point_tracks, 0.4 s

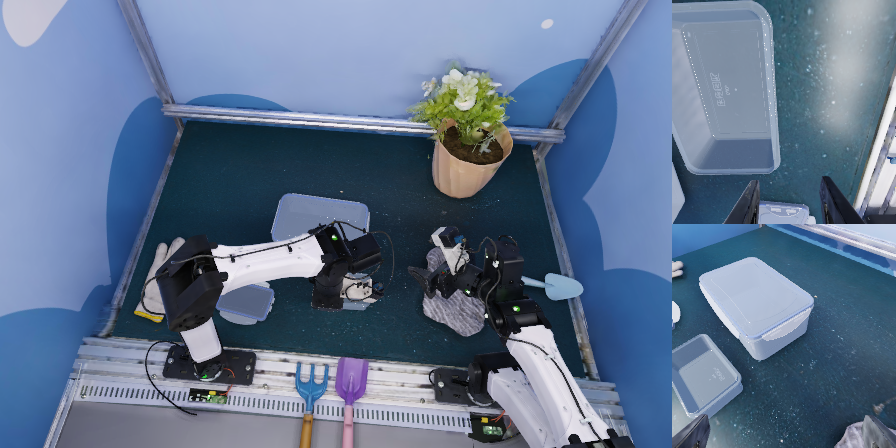R 200 75 907, -62 -33 71, 74 -55 39, 89. L -16 171 936, -3 50 86, -8 86 -51, 34. Camera 987, 2 -52 -85
0: (474.0, 281.5, 0.822)
1: (410.5, 273.2, 0.886)
2: (442.8, 244.0, 0.928)
10: (329.4, 278.5, 0.833)
11: (327.7, 310.8, 0.922)
12: (329.9, 288.0, 0.950)

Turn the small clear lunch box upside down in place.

0: (474.3, 280.7, 0.817)
1: (409.5, 272.6, 0.877)
2: (441.5, 241.3, 0.919)
10: (331.0, 277.4, 0.833)
11: (328.4, 308.8, 0.924)
12: (330.8, 285.5, 0.951)
